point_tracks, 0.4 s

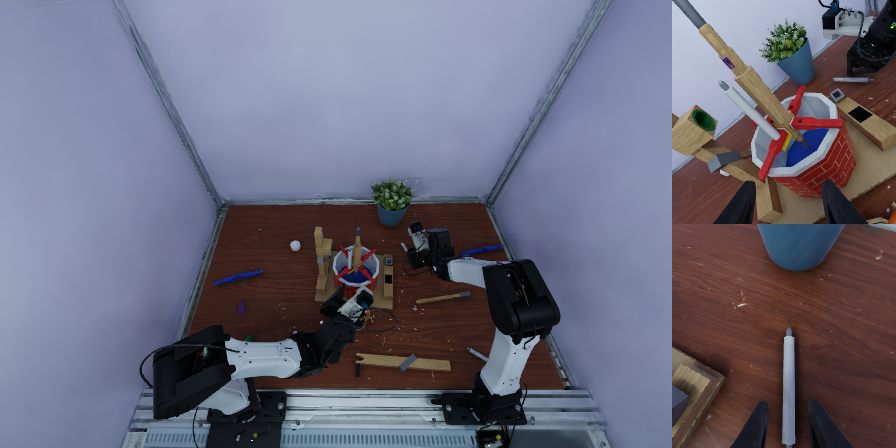R 272 101 1010, -22 -6 97, 94 -27 19, 31. L 37 191 792, 29 -58 76, 78 60 15, 50. Camera 895, -3 -64 -77
0: (430.7, 258.5, 0.893)
1: (406.1, 254.4, 1.005)
2: (418.9, 250.3, 1.015)
10: (336.7, 329.4, 0.701)
11: (358.9, 299.4, 0.798)
12: (339.6, 285.3, 0.787)

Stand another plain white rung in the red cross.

0: (427.9, 258.6, 0.914)
1: (404.1, 254.5, 1.026)
2: (416.6, 250.7, 1.036)
10: (336.7, 329.3, 0.701)
11: (359.0, 299.4, 0.798)
12: (339.5, 285.3, 0.787)
